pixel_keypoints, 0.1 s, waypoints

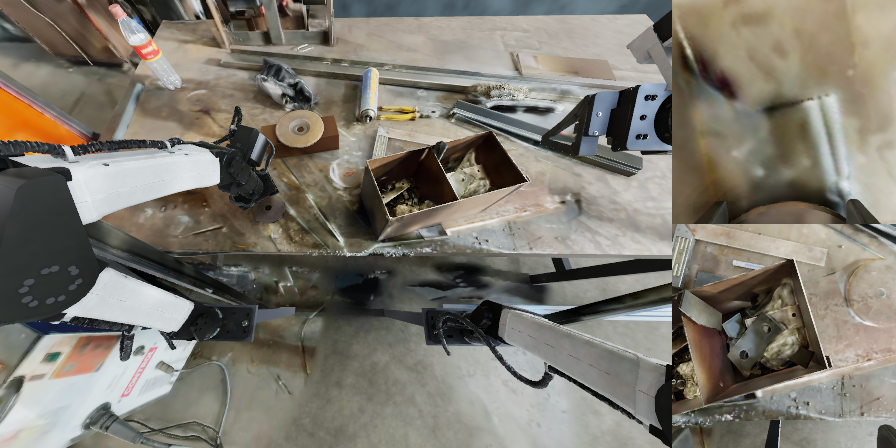R 362 -125 303, 2 -16 99, 100 0 -2, 94. L -220 -82 612, -9 10 99, 86 -50 13, 60. Camera 554, -2 -36 -93

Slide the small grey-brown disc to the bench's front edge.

R882323499 L419469482443479485419499477
